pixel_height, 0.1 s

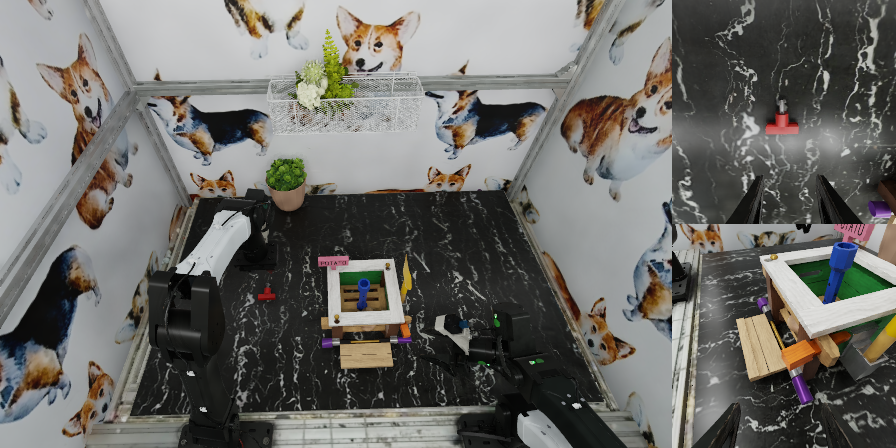R 199 780 300, -87 41 29, 32 1 95, 61. L -201 762 489, 0 100 8, 100 0 4, 38. Camera 891, -1 76 64, 100 1 0

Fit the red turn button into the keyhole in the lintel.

R428344111500500500501 L263273106493500500499
